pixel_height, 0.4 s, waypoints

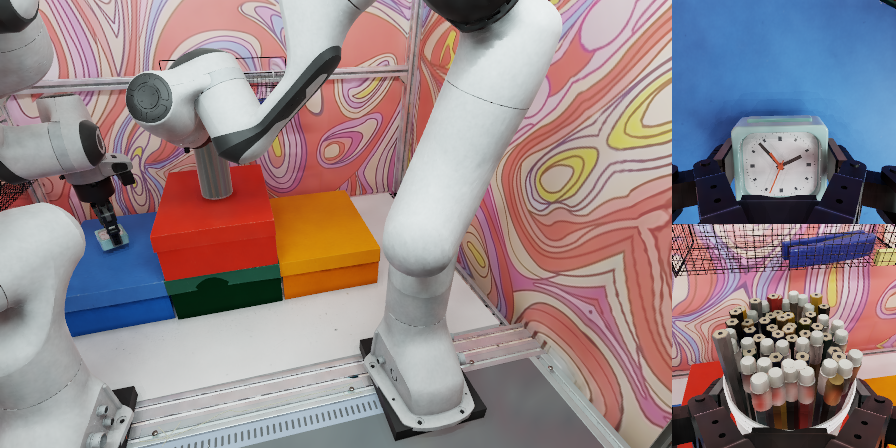R -290 275 828, -8 48 88, 100 0 9, 73. L -545 491 769, 1 100 3, 63 2 -78, 59. Camera 644, 0 52 86, 100 0 0

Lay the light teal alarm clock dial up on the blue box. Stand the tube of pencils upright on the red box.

R206143364501498500500 L115240141499501499477
